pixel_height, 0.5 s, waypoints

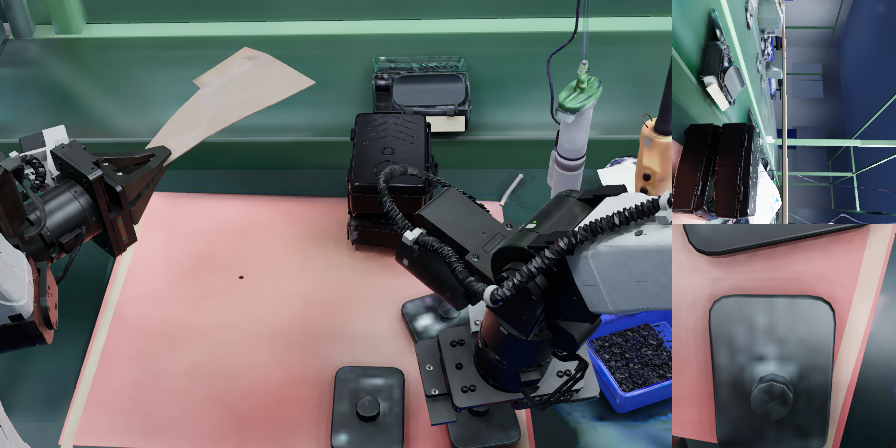R 113 651 427, -1 97 25, 99 -2 15, 89. L -193 557 642, 68 1 73, -1 -100 2, 3. Camera 704, -3 71 70, 100 4 0

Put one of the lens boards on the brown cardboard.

R480399027503501503499 L158158147500500500497
